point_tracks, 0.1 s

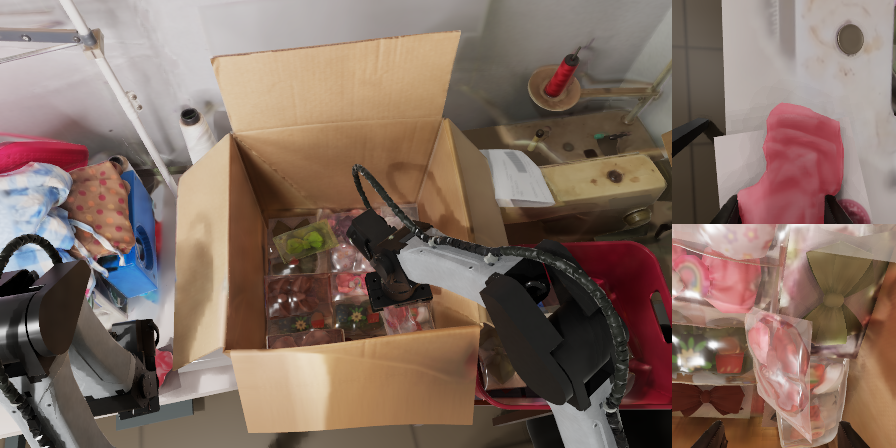R 114 138 870, 10 40 91, 98 -22 -1, 63. L -374 299 871, -40 29 87, -19 -96 23, 46. Camera 965, -1 -46 -89
0: (398.9, 278.9, 0.760)
1: (375.6, 302.7, 0.870)
2: (419.1, 292.9, 0.869)
10: (137.8, 385.3, 0.766)
11: (134.3, 366.1, 0.878)
12: (137.6, 402.7, 0.863)

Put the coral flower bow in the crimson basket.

0: (397.3, 287.4, 0.802)
1: (375.0, 310.7, 0.910)
2: (416.5, 299.8, 0.911)
10: (137.8, 385.4, 0.766)
11: (134.6, 370.0, 0.876)
12: (137.3, 398.9, 0.865)
